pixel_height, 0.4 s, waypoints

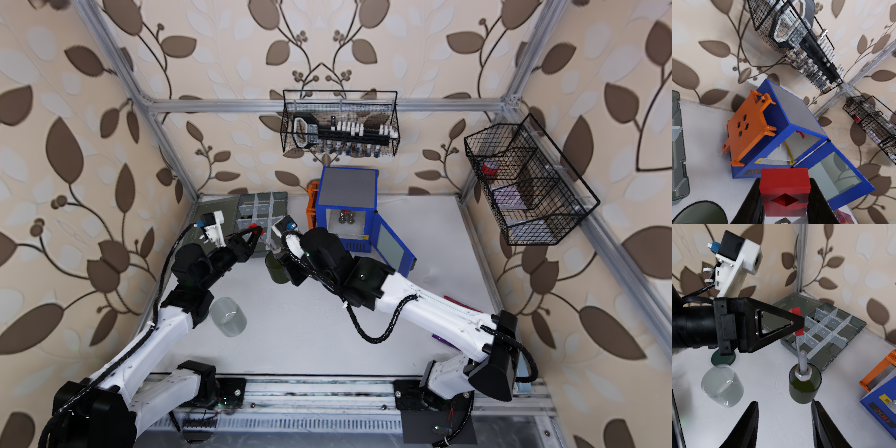R -132 572 376, -71 41 57, 63 3 77, 37. L -227 609 467, 57 3 82, 62 -66 -41, 28. Camera 895, -1 78 63, 100 2 0

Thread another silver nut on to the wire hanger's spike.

R299259257497470459499 L253227302509497500472
